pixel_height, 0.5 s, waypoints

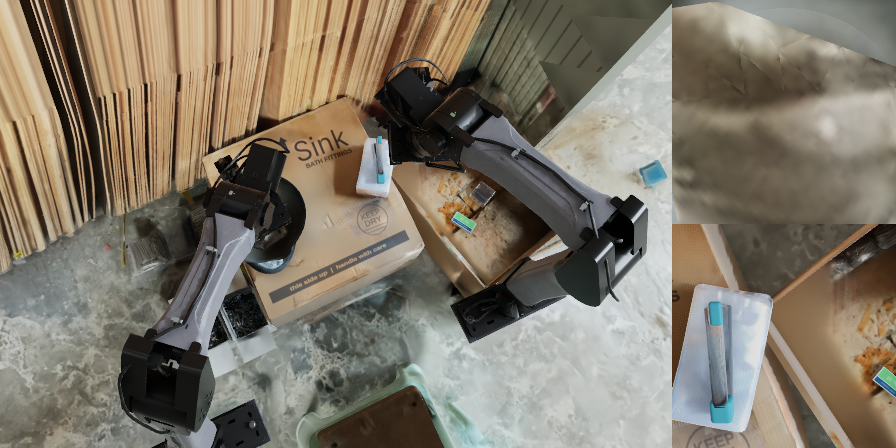R 135 865 368, -2 94 33, 100 0 7, 60. L -138 937 249, -5 98 18, 86 -5 52, 50. Camera 1243, 0 97 25, 100 0 0

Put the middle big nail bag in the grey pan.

R414144378500500500501 L262214320508495504459
